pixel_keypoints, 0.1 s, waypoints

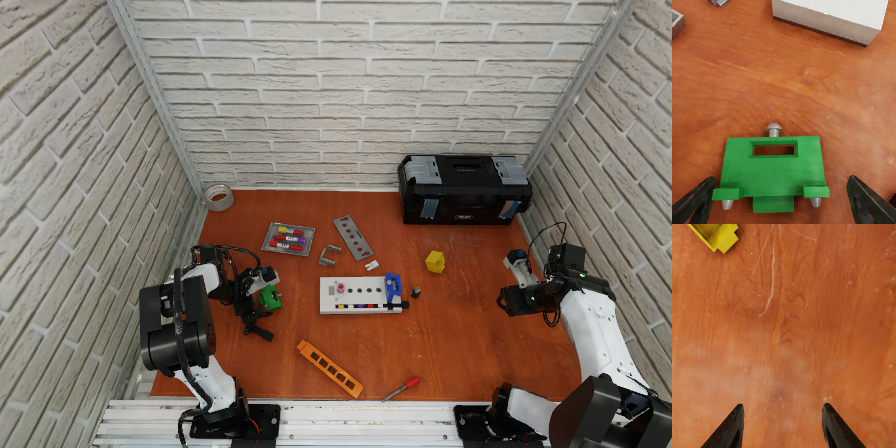R 439 193 824, -7 29 95, 99 -13 12, 53. L -204 211 932, 57 32 76, 37 72 -58, 93. Camera 895, 1 -62 -78

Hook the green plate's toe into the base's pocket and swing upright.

R705607500659618499687610500 L398602517436640516425586519
